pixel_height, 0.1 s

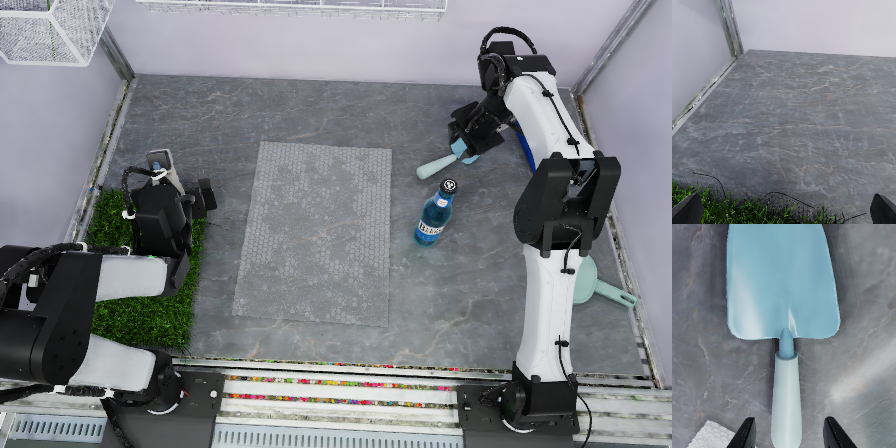R 265 725 529, -18 98 12, 49 19 -85, 41. L -313 688 426, -24 33 92, 97 7 23, 93. Camera 790, 0 90 43, 100 0 0

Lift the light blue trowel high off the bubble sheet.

R459148066500500500499
